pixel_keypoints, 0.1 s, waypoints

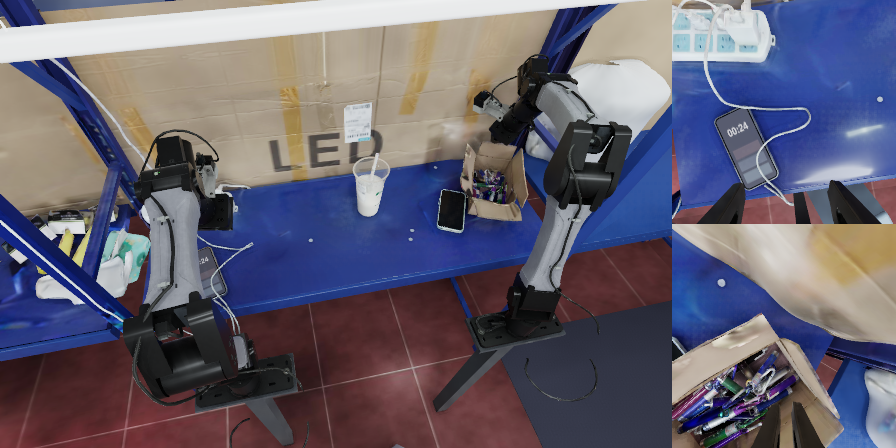R 444 -240 1009, -5 20 98, 71 -69 18, 10. L -258 -8 775, -2 19 98, 100 -4 3, 58. Camera 815, -1 -62 -79

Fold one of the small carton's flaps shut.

R686330536663367532665357531 L360475499400493499360495499
